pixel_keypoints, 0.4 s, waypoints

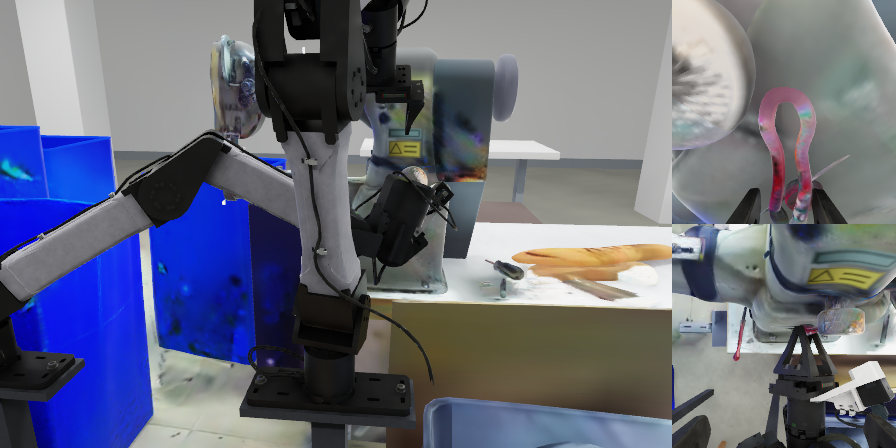R 66 -158 773, 6 70 71, 99 1 -10, 92. L 109 -1 885, 13 -19 97, 66 75 6, 32. Camera 391, 0 -96 -29

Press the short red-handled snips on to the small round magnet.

R540249500 L558520494567514495550485495
